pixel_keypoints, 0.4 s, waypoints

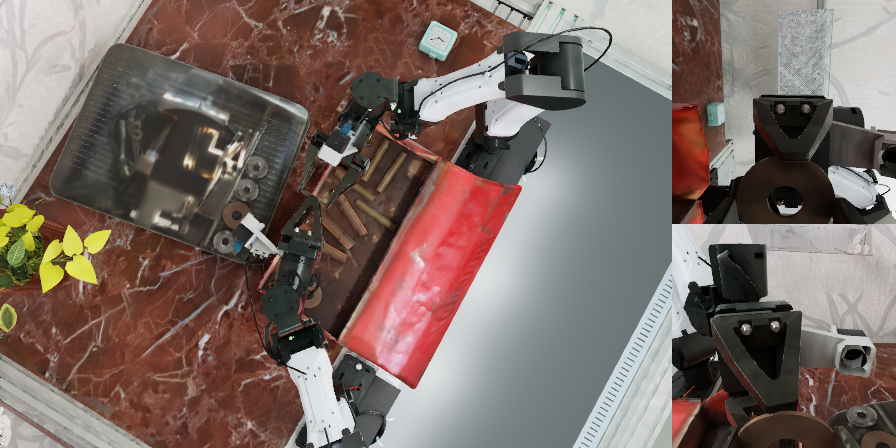R -33 -51 1074, -51 85 -9, -86 -51 6, 51. L -39 -31 1077, 24 -96 12, -2 -13 -99, 51. Camera 1292, 0 -11 -99

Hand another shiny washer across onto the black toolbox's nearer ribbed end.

R518364500497469501465441500 L459577500475465490478478509
